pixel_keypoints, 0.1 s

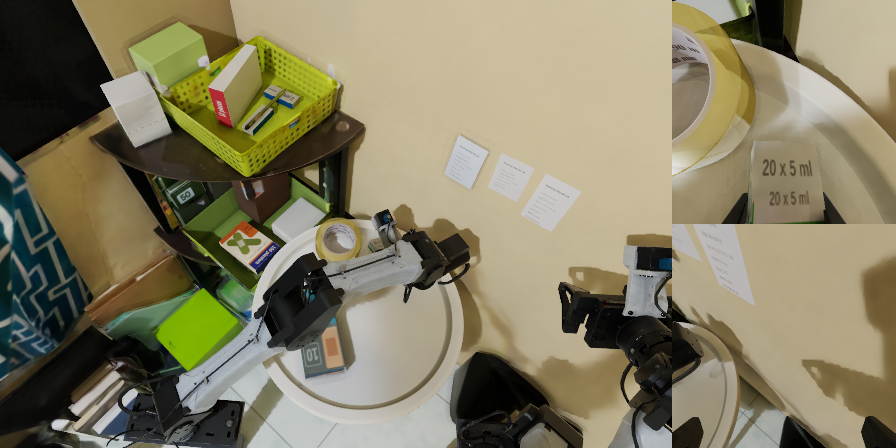R 388 100 614, 3 -41 91, 100 5 -1, 95. L 108 68 949, -29 -14 95, 90 -36 22, 39. Camera 960, 1 -53 -84

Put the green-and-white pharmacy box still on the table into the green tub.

R813682500719597500799603500 L573558471561531474540544478
